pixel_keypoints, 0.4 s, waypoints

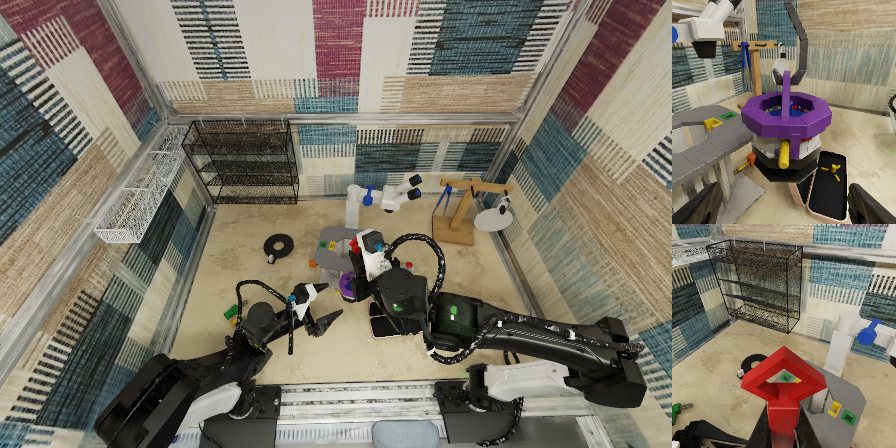R 44 67 619, -45 -53 72, 89 -36 29, 14. L -14 196 739, 89 -36 28, 46 69 -56, 80. Camera 884, -1 -63 -77

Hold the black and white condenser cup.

R552603500516548503524543497 L464634512515626515499583508
